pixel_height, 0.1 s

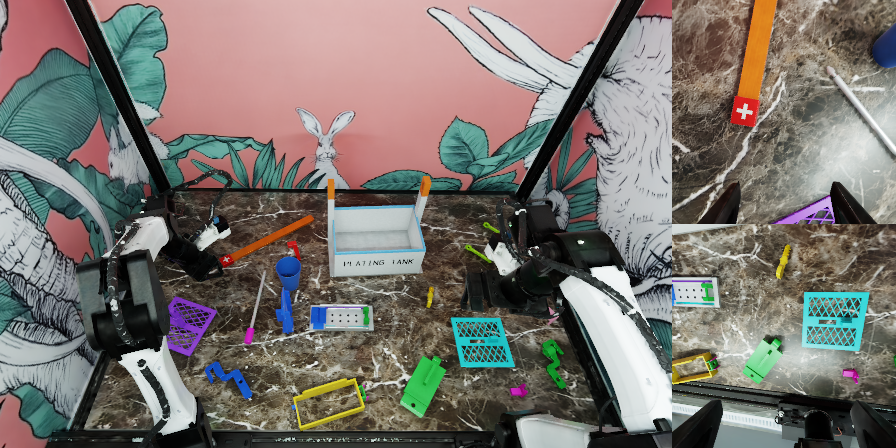R 301 649 347, -17 97 18, 99 17 0, 93. L -302 798 532, 32 91 26, 72 -6 -69, 62. Camera 887, 1 76 64, 100 -1 0

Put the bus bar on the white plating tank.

R489306238500500500500 L211259083509511499499
